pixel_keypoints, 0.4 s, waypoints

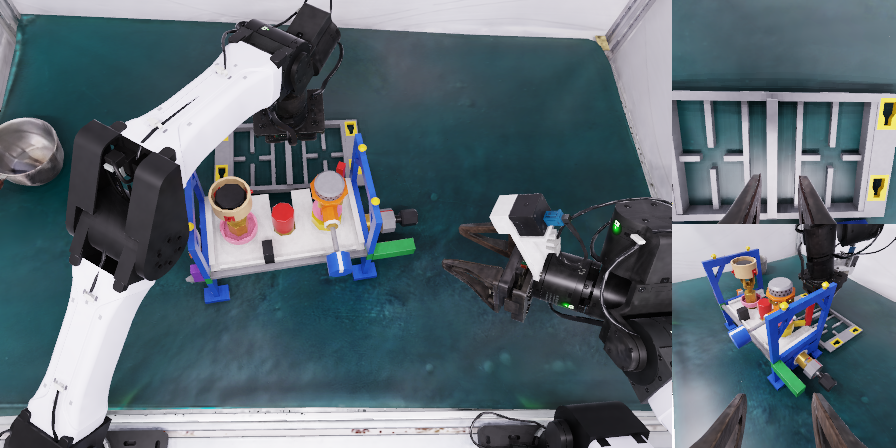R 149 30 590, -84 -27 47, 49 -75 45, 49. L -72 -147 806, -4 17 99, 100 -6 5, 24. Camera 724, 5 -44 -90

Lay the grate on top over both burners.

R731586500612574498636503501 L451326510469371508439373507
